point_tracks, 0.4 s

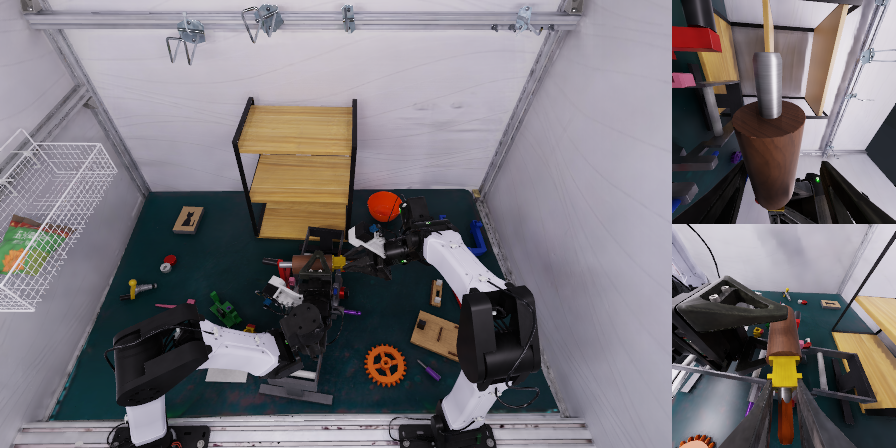R 29 89 813, -91 25 32, 0 -79 61, 25. L -37 94 804, 5 -79 62, -2 -62 -79, 75. Camera 873, 0 -66 -75
0: (399.0, 250.7, 0.774)
1: (348.8, 271.0, 0.799)
2: (348.3, 254.4, 0.827)
10: (314.8, 315.0, 0.730)
11: (318.4, 253.8, 0.767)
12: (320.6, 275.7, 0.841)

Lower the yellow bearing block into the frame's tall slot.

0: (399.4, 249.9, 0.773)
1: (348.9, 265.2, 0.806)
2: (348.7, 257.7, 0.818)
10: (313.1, 316.1, 0.733)
11: (314.9, 255.2, 0.771)
12: (316.5, 277.1, 0.845)
